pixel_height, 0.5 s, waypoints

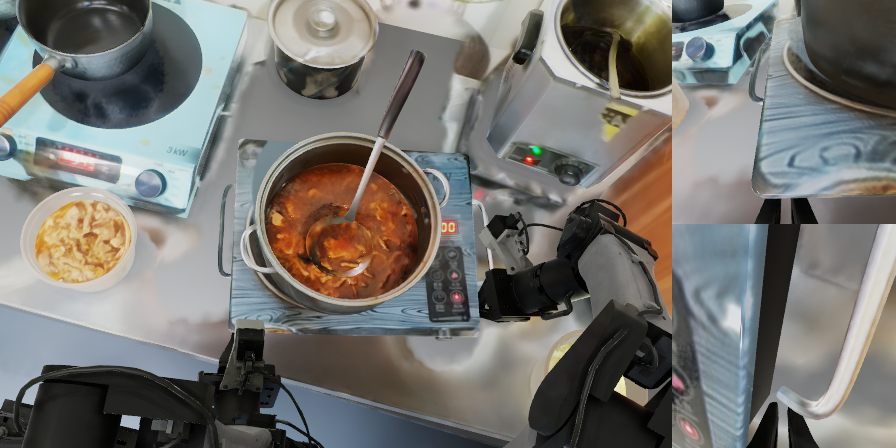R 323 830 235, -38 92 1, 92 38 14, 9. L -22 828 182, -4 36 93, 99 13 -1, 9. Camera 872, 12 91 39, 99 -13 0

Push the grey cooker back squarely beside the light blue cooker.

R479307042500500500501 L242339043499500499501
